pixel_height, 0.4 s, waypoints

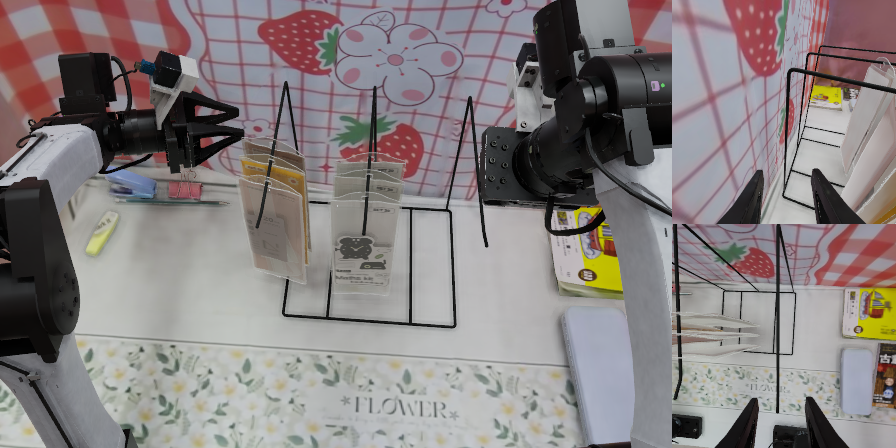R 173 473 363, -8 90 42, 100 10 -2, 39. L -139 577 548, 95 15 27, 26 2 -96, 39. Camera 803, 0 83 56, 100 0 0

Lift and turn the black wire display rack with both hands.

R506188329500500500501 L232125229500501499501
